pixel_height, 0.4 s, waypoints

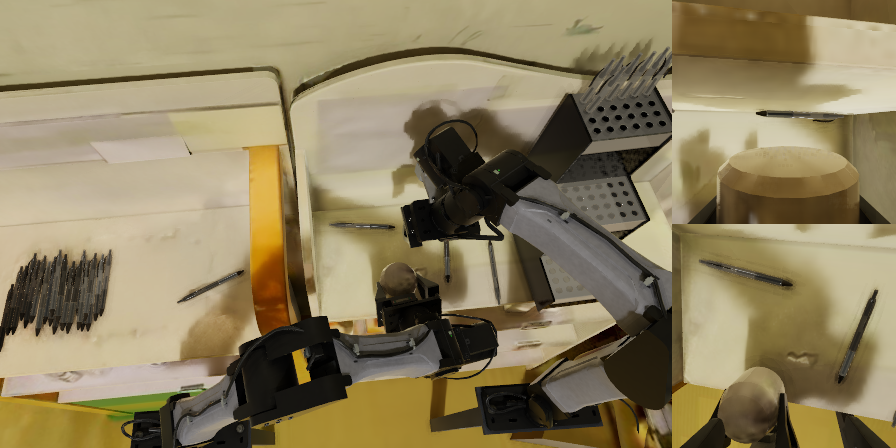R 152 712 334, -18 97 19, 97 14 21, 73. L 111 820 272, -19 49 85, -97 2 -23, 69. Camera 876, -1 90 44, 100 1 0

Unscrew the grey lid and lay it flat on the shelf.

R411249131492500493499 L401285023503499504459
